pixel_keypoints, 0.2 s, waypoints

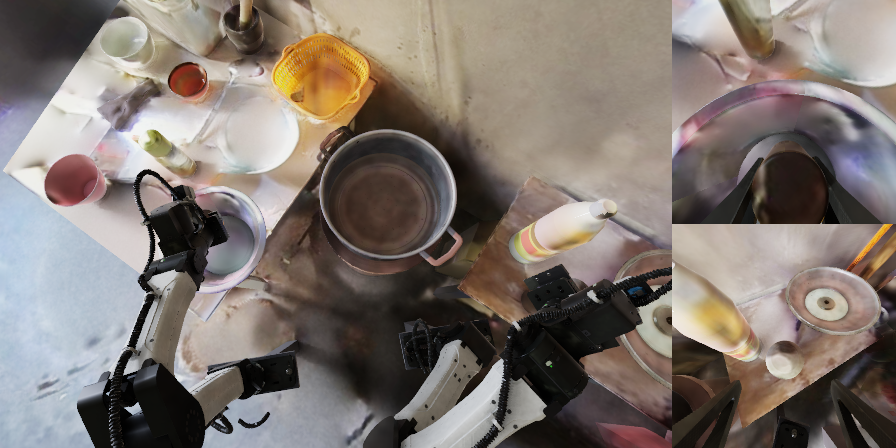R 426 136 581, 72 -10 69, 42 85 -31, 93. L -308 -5 793, -13 -35 93, 94 -33 1, 49. Camera 826, -5 -23 -97

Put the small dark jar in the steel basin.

R721645500717570501760662498 L362528511380495509370500509
